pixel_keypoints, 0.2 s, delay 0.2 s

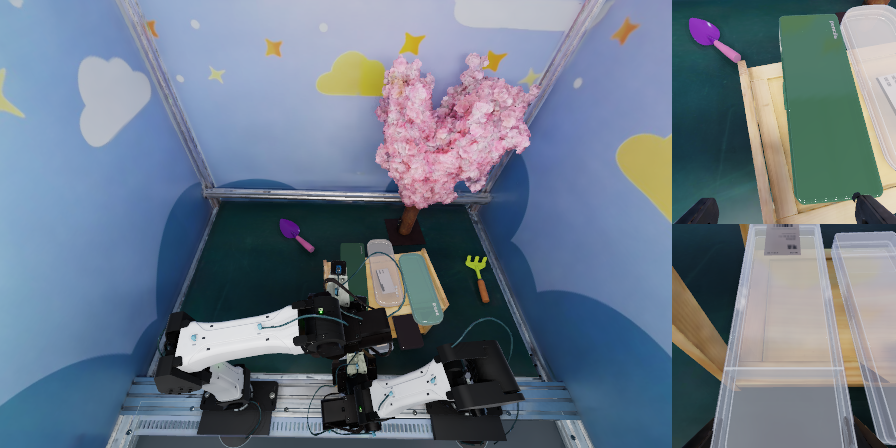R 41 377 788, -14 -28 95, 99 -9 12, 72. L 5 179 653, 4 -13 99, 100 4 -4, 79. Camera 899, 2 -64 -77

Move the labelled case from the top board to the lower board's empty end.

R524748512502701515529695511 L489649482517619480479609489
